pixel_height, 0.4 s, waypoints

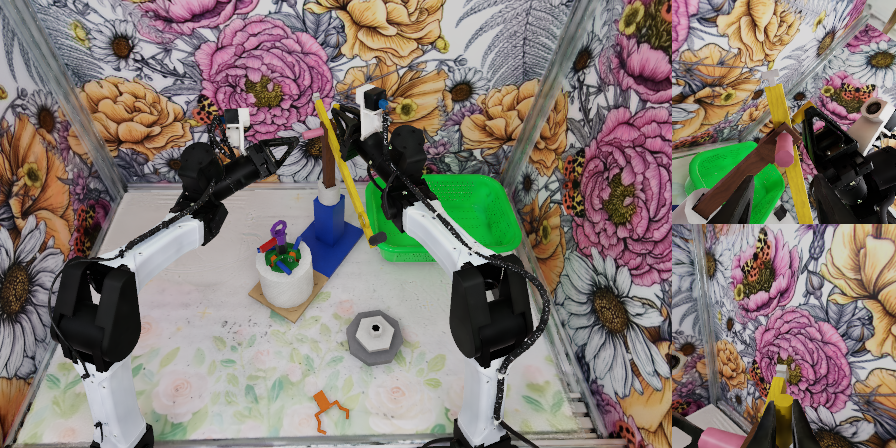R 8 469 690, -61 -25 75, 77 1 63, 12. L -89 517 650, 82 -17 55, 28 -71 -64, 43. Camera 876, 0 76 65, 100 0 0

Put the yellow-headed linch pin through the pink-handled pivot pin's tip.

R339111409502500501488 L290144359500500500501
